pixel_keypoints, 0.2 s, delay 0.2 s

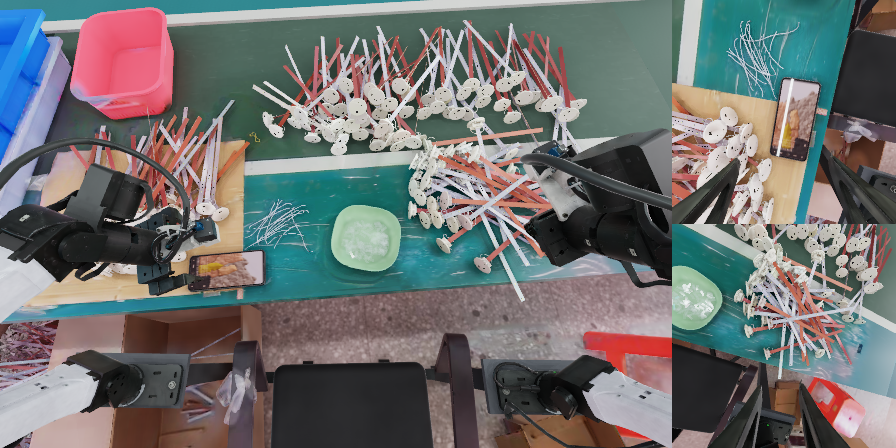R 309 -2 503, 2 -9 100, 89 -45 -6, 35. L -266 56 617, 35 20 92, 26 92 -30, 91. Camera 708, 0 -37 -93

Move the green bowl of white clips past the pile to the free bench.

R698543551647530541675503532 L243505379332564391316473403
